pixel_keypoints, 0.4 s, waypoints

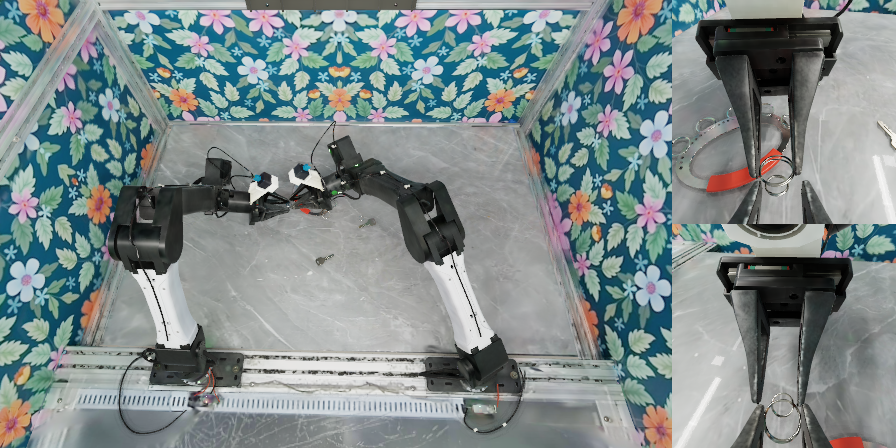R -109 -58 969, -90 37 25, -20 -84 50, 23. L -136 -48 970, 93 7 37, 14 85 -50, 26. Camera 879, -2 -49 -87

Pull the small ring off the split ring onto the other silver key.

R499440500460475502458459498 L402464497449483497447458501
